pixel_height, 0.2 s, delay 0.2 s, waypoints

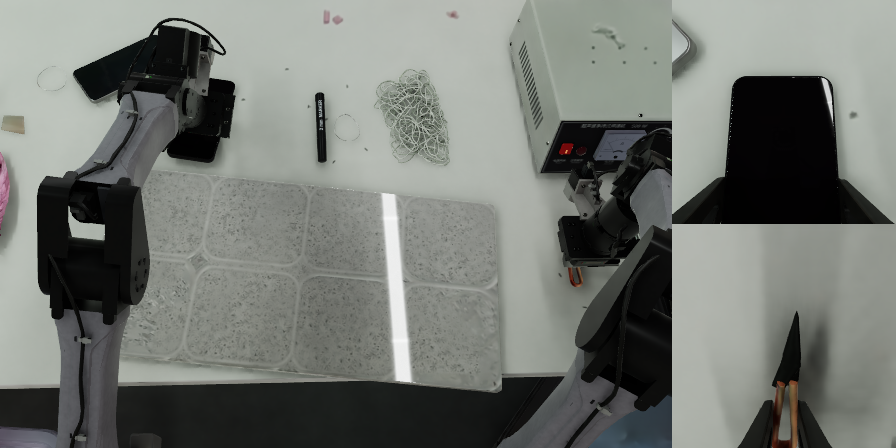R 421 834 360, 0 100 2, 100 0 4, 17. L -170 837 607, 7 85 53, 99 1 -14, 78. Camera 856, 6 90 44, 100 -6 0

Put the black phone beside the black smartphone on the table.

R573260016501500500486 L205107017509501498488
